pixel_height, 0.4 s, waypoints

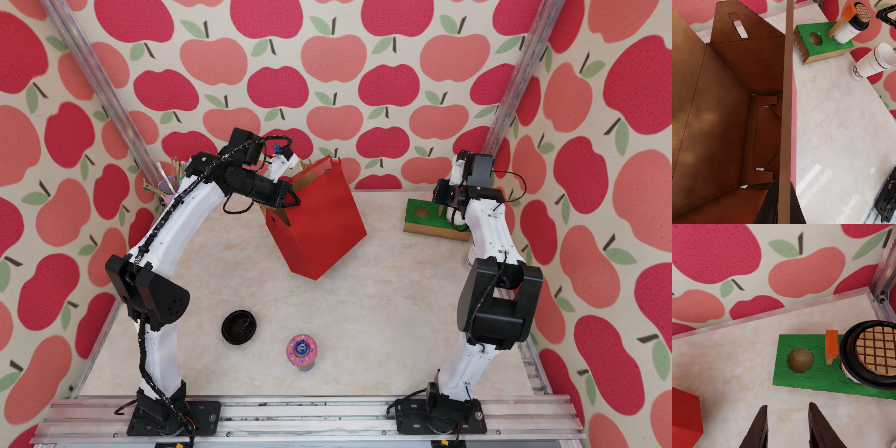R 283 634 648, -10 64 76, 96 27 -10, 27. L -113 577 563, 63 72 30, 71 -37 -59, 3. Camera 861, -1 76 65, 100 2 0

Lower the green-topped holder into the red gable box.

R458177250503513472501 L300190328531517512497
